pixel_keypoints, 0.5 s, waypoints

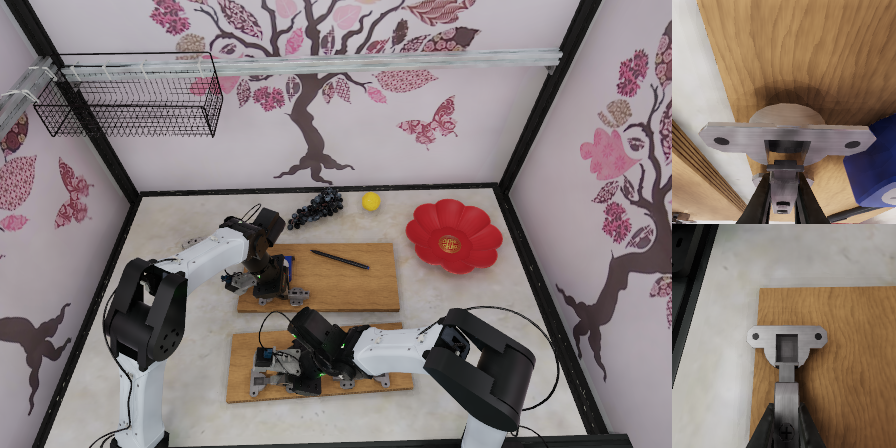R -114 327 828, -67 51 54, -6 -77 64, 16. L -128 168 958, 30 61 74, 0 -77 64, 16. Camera 891, -1 -63 -77

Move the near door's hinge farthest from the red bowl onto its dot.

R483701498445736503446722491 L427563496449596492447607503
